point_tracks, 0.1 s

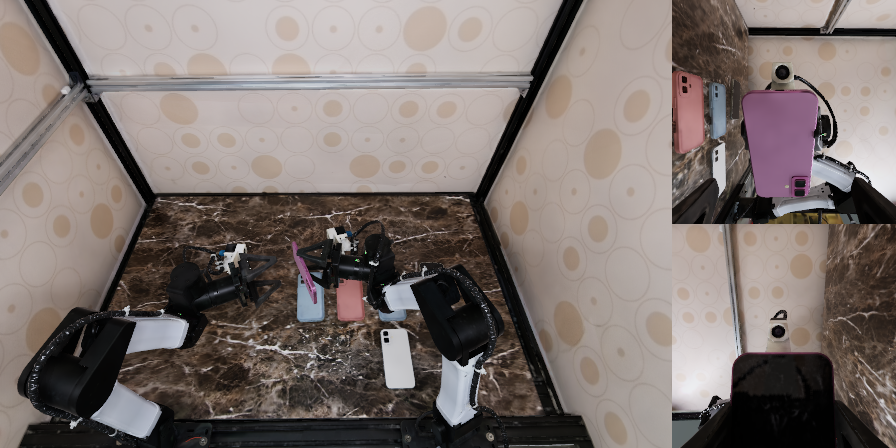R -77 90 848, -99 -11 11, 2 66 75, 71. L -146 114 820, 92 -29 28, 2 -65 -76, 94. Camera 900, 1 -64 -77
0: (353.8, 267.7, 0.834)
1: (302.4, 250.2, 0.813)
2: (305.5, 272.2, 0.882)
10: (221.0, 291.1, 0.787)
11: (270.2, 259.2, 0.776)
12: (275.7, 286.1, 0.863)

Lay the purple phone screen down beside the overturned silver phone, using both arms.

0: (353.8, 268.0, 0.834)
1: (301.8, 257.2, 0.813)
2: (306.1, 265.4, 0.880)
10: (220.7, 286.7, 0.794)
11: (270.1, 256.6, 0.781)
12: (275.5, 284.0, 0.868)
